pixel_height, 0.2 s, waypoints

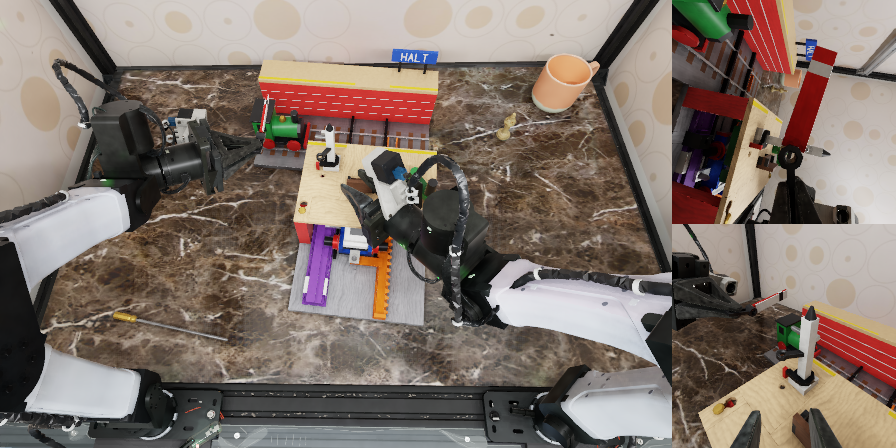R 18 529 323, -65 19 74, 75 -1 66, 33. L -150 526 394, 86 26 44, 17 -96 23, 5. Camera 702, -2 90 44, 100 3 0

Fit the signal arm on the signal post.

R357185172500500500501 L268137196499508490496
